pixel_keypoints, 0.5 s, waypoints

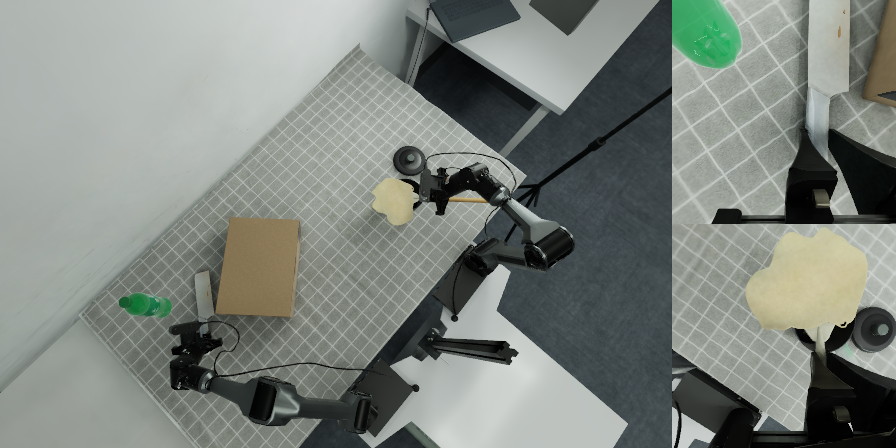R 289 -83 1199, -32 20 93, 10 -96 24, 12. L -418 353 1200, -8 -14 99, 98 -18 6, 27. Camera 1273, 0 -28 -96

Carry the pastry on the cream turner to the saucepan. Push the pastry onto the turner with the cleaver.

R624431515602455515602447512 L359692504373665503367667504
